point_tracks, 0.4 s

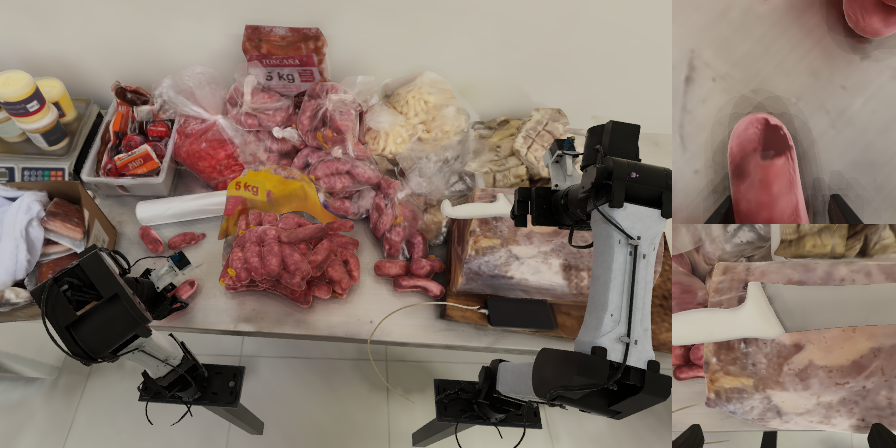R 375 -16 733, 3 12 99, 100 6 -4, 94. L -374 173 951, 38 26 89, 64 62 -46, 53. Camera 914, 0 -54 -84
0: (578.3, 203.6, 0.614)
1: (509.5, 213.2, 0.736)
2: (573.1, 216.9, 0.731)
10: (136.5, 291.6, 0.845)
11: (185.2, 308.2, 0.935)
12: (171.2, 286.6, 0.968)

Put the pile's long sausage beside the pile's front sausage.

0: (578.2, 203.6, 0.615)
1: (509.3, 213.2, 0.736)
2: (572.9, 216.9, 0.731)
10: (134.2, 268.4, 0.766)
11: (187.6, 289.7, 0.855)
12: (173.2, 266.9, 0.888)
